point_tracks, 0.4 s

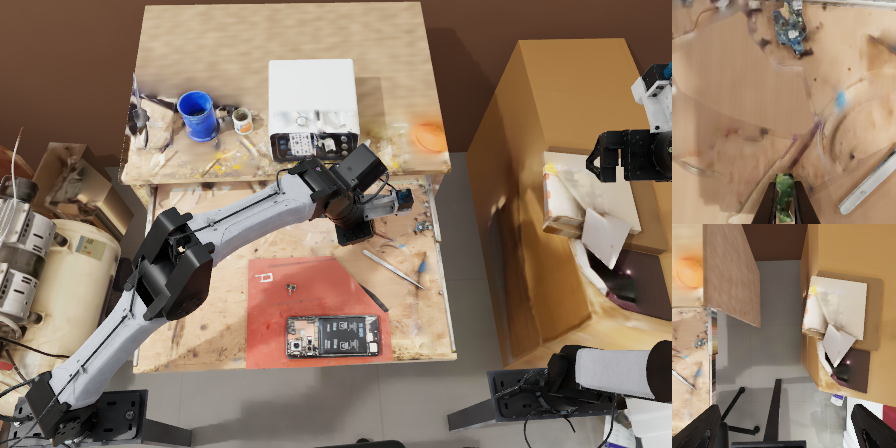R 417 -89 711, -5 0 100, 100 -2 5, 95. L 60 11 966, 38 32 87, 16 90 -40, 14. Camera 885, 3 -44 -90
0: (688.1, 150.3, 0.591)
1: (586.2, 162.9, 0.708)
2: (663.5, 162.0, 0.714)
10: (343.9, 208.7, 0.861)
11: (368.1, 237.6, 0.959)
12: (364.8, 221.8, 0.973)

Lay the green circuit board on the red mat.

0: (688.1, 150.4, 0.591)
1: (586.2, 162.9, 0.708)
2: (663.4, 162.0, 0.714)
10: (344.2, 200.4, 0.833)
11: (368.5, 227.2, 0.934)
12: (366.5, 217.7, 0.941)
